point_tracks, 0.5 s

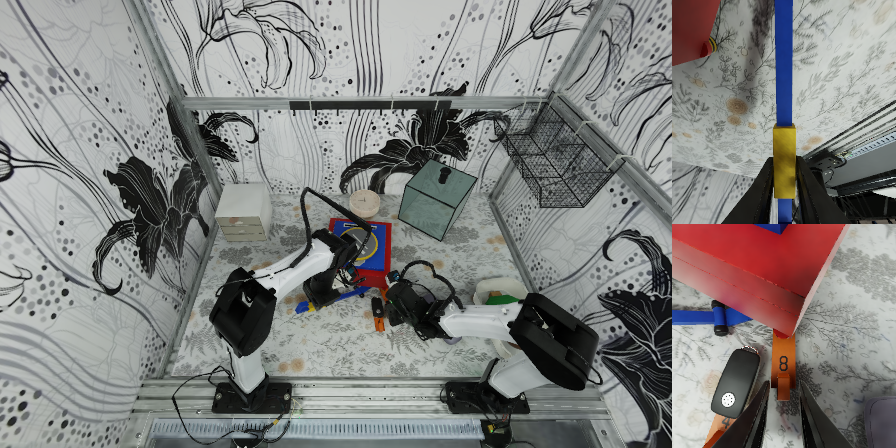R 181 251 919, -18 6 98, 95 -27 19, 33. L -57 226 830, -19 72 67, 56 64 -53, 20. Camera 901, -1 -63 -77
0: (410.0, 313.1, 0.801)
1: (385.9, 306.6, 0.914)
2: (401.2, 301.2, 0.924)
10: (322.7, 278.3, 0.750)
11: (319.7, 309.0, 0.820)
12: (312.4, 298.1, 0.841)

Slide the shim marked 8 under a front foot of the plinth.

0: (411.2, 312.2, 0.788)
1: (385.8, 305.8, 0.900)
2: (402.5, 300.1, 0.911)
10: (317.6, 281.6, 0.744)
11: (313.4, 310.0, 0.818)
12: (309.0, 303.3, 0.831)
